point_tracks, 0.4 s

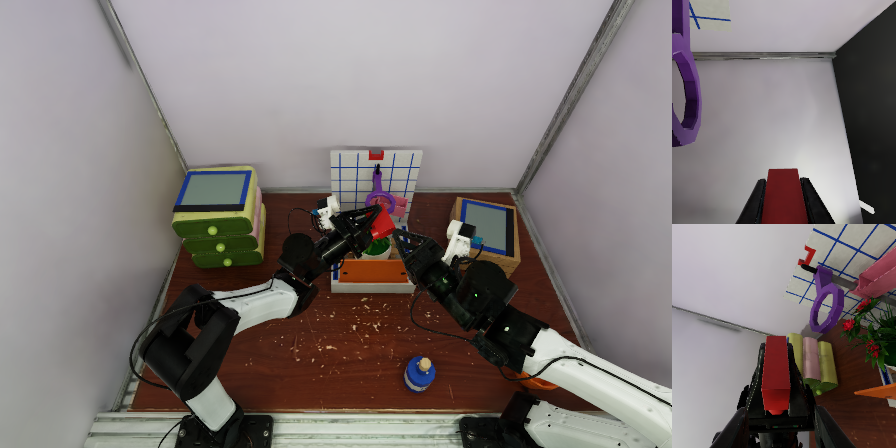R 128 33 676, -53 -62 58, 31 50 81, 44. L 85 -22 720, 79 -61 8, -30 -49 -82, 22. Camera 883, -1 -63 -78
0: (444.6, 284.7, 0.606)
1: (398.5, 232.8, 0.651)
2: (403.6, 247.8, 0.702)
10: (331.2, 248.8, 0.711)
11: (374.8, 208.3, 0.703)
12: (378.8, 218.6, 0.737)

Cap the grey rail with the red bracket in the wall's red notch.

0: (439.0, 275.4, 0.614)
1: (393.7, 224.3, 0.656)
2: (398.6, 239.4, 0.708)
10: (331.2, 248.8, 0.711)
11: (375.4, 209.8, 0.707)
12: (378.2, 217.2, 0.732)
